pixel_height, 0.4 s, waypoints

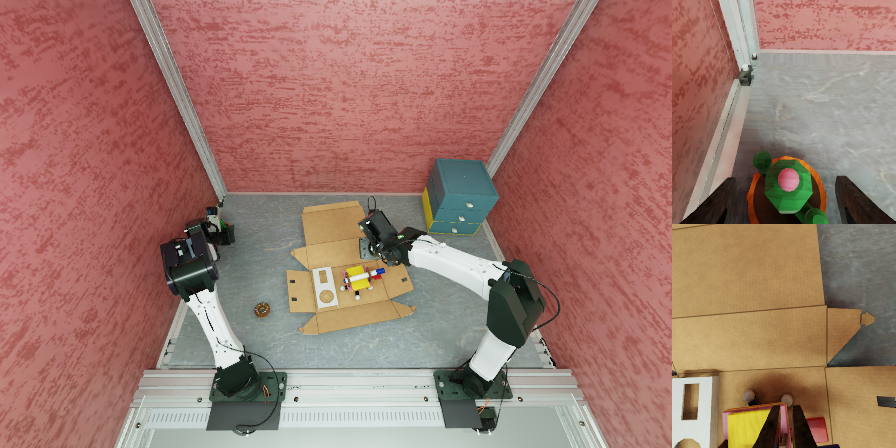R 119 721 497, -15 81 57, 99 8 15, 7. L -427 834 661, -4 47 88, 100 0 4, 71. Camera 869, 1 77 64, 100 -2 0

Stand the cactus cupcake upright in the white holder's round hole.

R378238158493493509493 L223228033500500500501
